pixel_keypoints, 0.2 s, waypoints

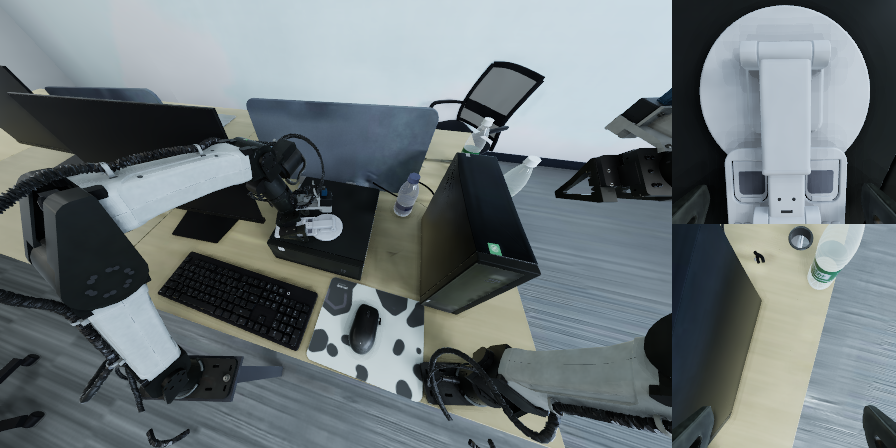R 451 -56 330, 2 15 99, 100 0 -2, 94. L -89 3 545, 35 56 75, 5 79 -62, 94. Camera 543, -3 -60 -80

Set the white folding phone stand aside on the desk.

R879403500 L447463510469527508471482508
